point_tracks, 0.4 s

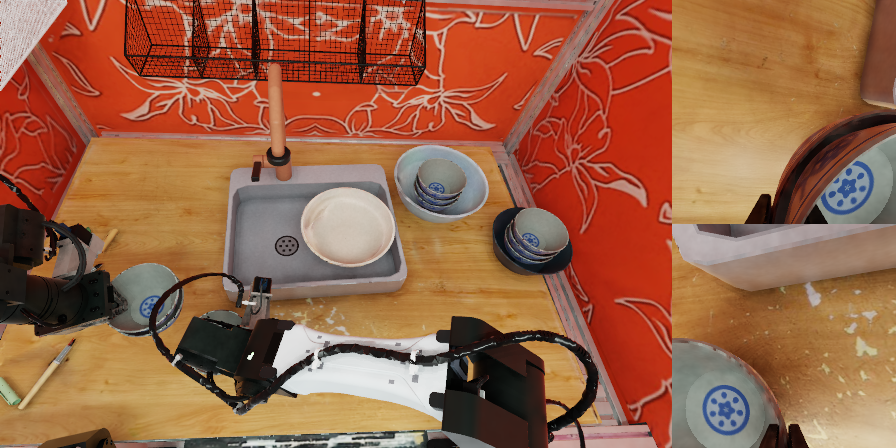R -154 207 642, -28 12 95, 95 17 25, 6. L -346 130 570, 13 28 95, 96 -28 -5, 17. Camera 717, 7 -56 -83
0: (252.6, 356.3, 0.528)
1: (241.2, 340.5, 0.639)
2: (256.3, 341.7, 0.645)
10: (47.5, 301.1, 0.456)
11: (126.5, 303.6, 0.569)
12: (104.7, 310.0, 0.571)

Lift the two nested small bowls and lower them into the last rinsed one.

0: (257.8, 355.4, 0.535)
1: (252.2, 341.3, 0.649)
2: (263.5, 342.3, 0.653)
10: (47.5, 301.1, 0.456)
11: (121.5, 305.0, 0.569)
12: (109.7, 308.5, 0.570)
